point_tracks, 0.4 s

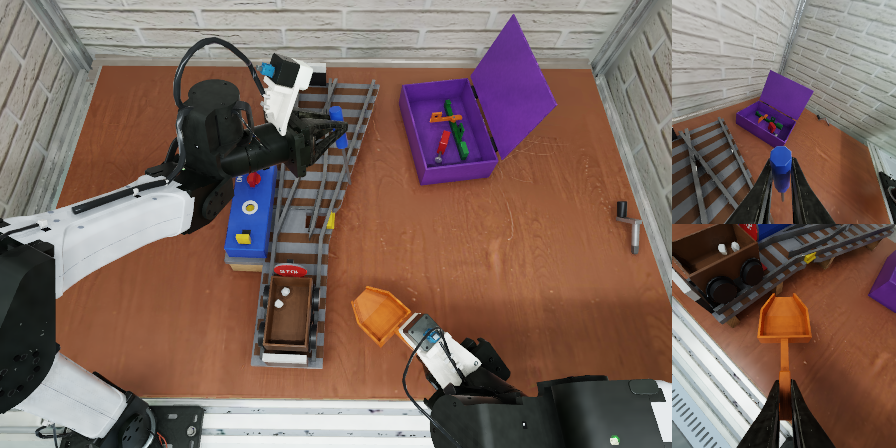R 123 179 579, -39 -14 91, 71 -67 20, 11. L -1 -143 628, 86 -34 37, 50 57 -65, 17. Camera 716, 0 -44 -90
0: (492.2, 404.4, 0.470)
1: (420.1, 366.1, 0.576)
2: (435.4, 349.4, 0.582)
10: (258.1, 148.3, 0.583)
11: (341.5, 131.2, 0.616)
12: (328.7, 120.5, 0.640)

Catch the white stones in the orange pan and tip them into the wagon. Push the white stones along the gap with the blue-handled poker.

0: (462.8, 409.0, 0.506)
1: (401.7, 354.7, 0.608)
2: (413.3, 347.2, 0.612)
10: (258.0, 148.3, 0.583)
11: (338.5, 128.7, 0.621)
12: (331.6, 122.9, 0.634)
